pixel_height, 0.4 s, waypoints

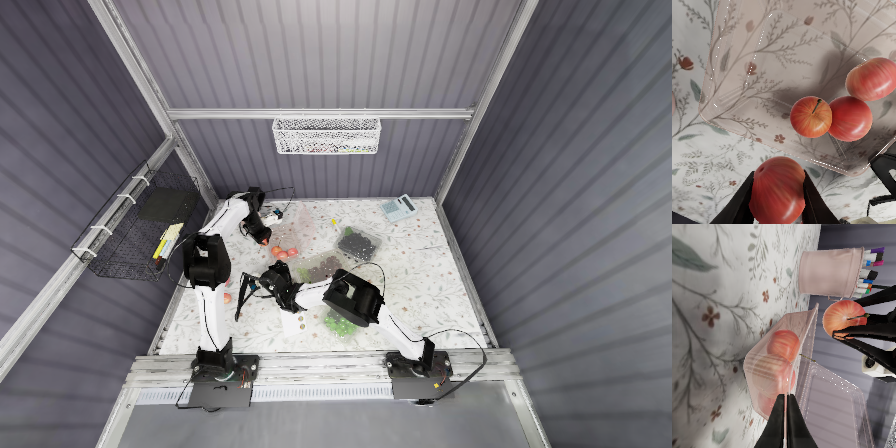R -226 829 477, -29 34 90, -12 -94 31, 4. L -296 792 559, 4 100 4, 74 0 -67, 33. Camera 889, 0 78 63, 100 0 0

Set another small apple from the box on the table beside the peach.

R279263060500500500496 L255243110507454498495
